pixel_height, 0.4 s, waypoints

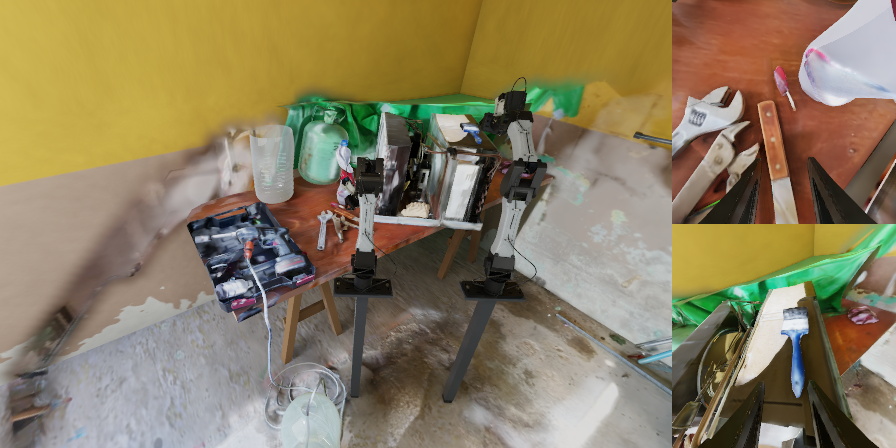R 617 430 1309, -6 39 92, 97 23 -3, 46. L 77 814 1296, -35 80 49, 76 -6 64, 49. Camera 874, 0 58 82, 100 -1 0

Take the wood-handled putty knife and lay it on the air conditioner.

R486126443500500500501 L351215016494503503501
